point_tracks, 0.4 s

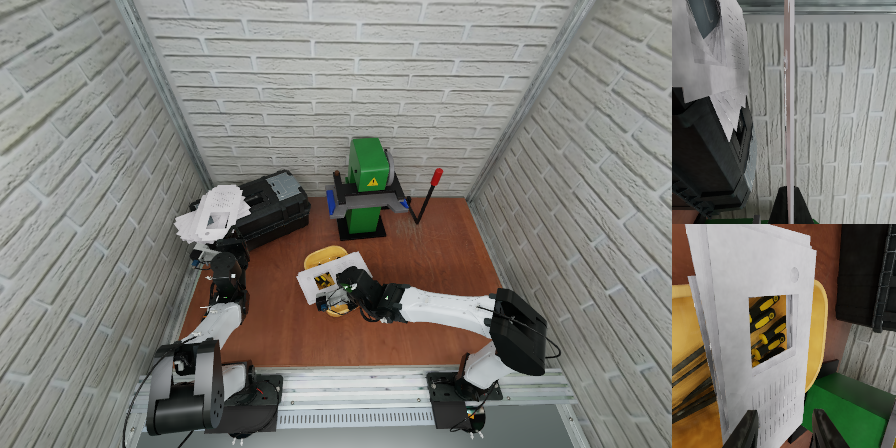R 16 176 841, -42 -10 90, -27 -94 -23, 33. L -302 16 806, -22 -78 59, 3 -61 -79, 2. Camera 900, 3 -62 -79
0: (360.4, 293.7, 0.732)
1: (343.3, 288.5, 0.847)
2: (338.8, 273.2, 0.835)
10: (234.0, 264.6, 0.736)
11: (233.1, 227.3, 0.797)
12: (235.1, 231.7, 0.815)

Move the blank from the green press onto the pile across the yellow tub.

0: (359.8, 290.3, 0.743)
1: (348.5, 295.0, 0.856)
2: (341.9, 279.0, 0.857)
10: (246.5, 285.4, 0.657)
11: (269.4, 244.3, 0.720)
12: (270.6, 248.4, 0.736)
